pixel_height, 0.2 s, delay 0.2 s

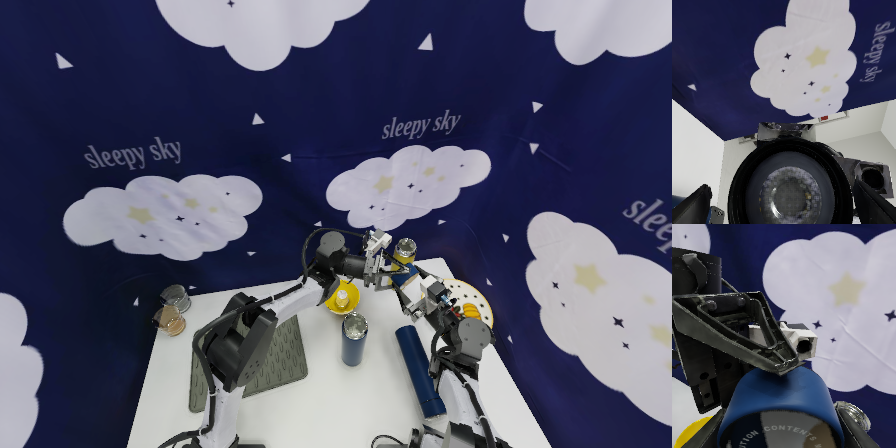R 171 582 383, -55 -16 82, 83 -24 51, 65. L 160 585 390, 96 -3 -27, -10 -97 -24, 91. Camera 865, 0 72 70, 100 0 0

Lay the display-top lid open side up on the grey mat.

R407278283500500500459 L405276284503499499501
